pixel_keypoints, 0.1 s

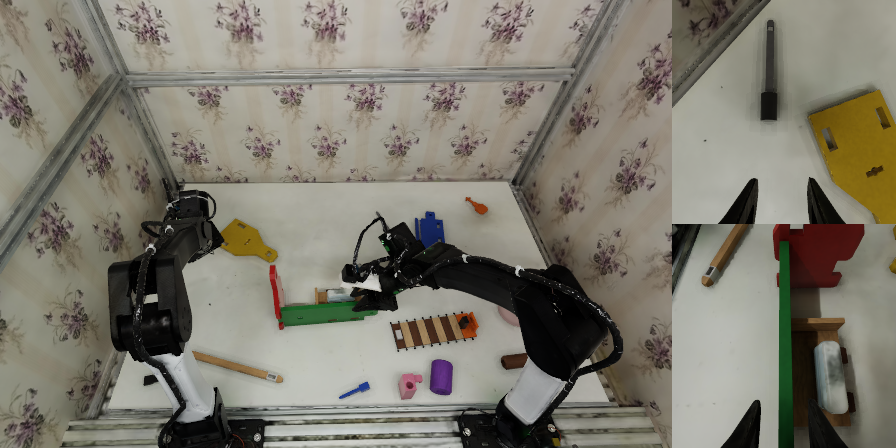R 49 181 862, -70 50 51, -8 -76 64, 33. L -359 58 979, -29 18 94, 78 -53 34, 36. Camera 875, 0 -64 -77

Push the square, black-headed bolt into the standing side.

R560582500522628503519602497 L361523524367520518351533519
